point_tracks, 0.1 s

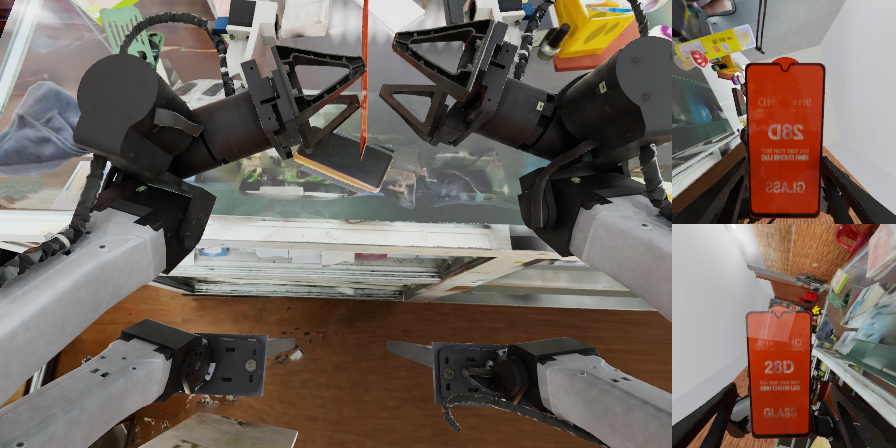R 61 -149 340, -93 -36 4, 2 6 100, 93. L 13 -131 336, 94 -34 2, 0 -6 -100, 73. Camera 556, 0 -30 -95
0: (514.3, 114.8, 0.336)
1: (408.9, 38.7, 0.284)
2: (389.9, 97.2, 0.396)
10: (232.7, 129.8, 0.334)
11: (351.9, 63.6, 0.289)
12: (348.4, 107.6, 0.382)

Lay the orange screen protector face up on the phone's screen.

0: (501.7, 114.0, 0.335)
1: (395.9, 33.3, 0.282)
2: (380.5, 91.8, 0.395)
10: (232.8, 129.8, 0.334)
11: (351.9, 64.9, 0.291)
12: (348.5, 106.9, 0.380)
